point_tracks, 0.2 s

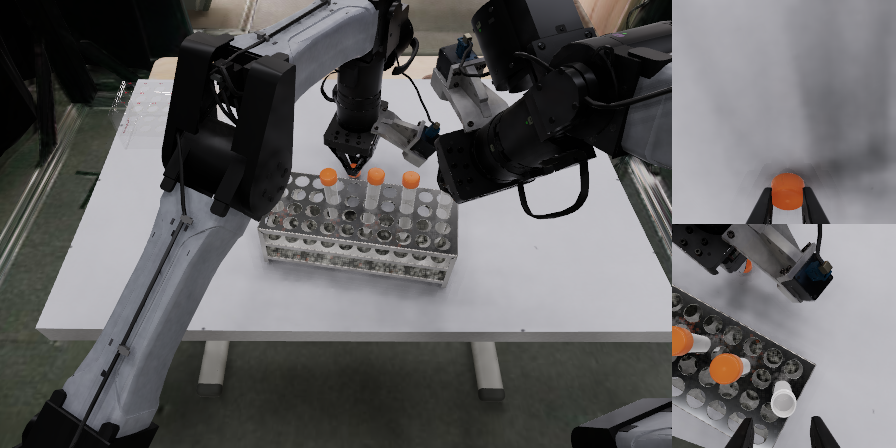R 138 -53 528, -15 15 98, 94 -28 19, 36. L 28 -91 720, -1 59 80, -33 76 -56, 20. Camera 549, 0 -59 -81
0: (515.9, 142.7, 0.410)
1: (436.9, 183.3, 0.522)
2: (481.2, 170.1, 0.533)
10: (358.6, 100.9, 0.624)
11: (350.3, 173.3, 0.709)
12: (358.4, 155.4, 0.732)

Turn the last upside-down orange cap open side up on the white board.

0: (516.1, 142.2, 0.410)
1: (436.6, 183.0, 0.522)
2: (481.7, 169.8, 0.532)
10: (357.8, 101.1, 0.624)
11: (351.4, 171.4, 0.712)
12: (356.9, 159.2, 0.727)
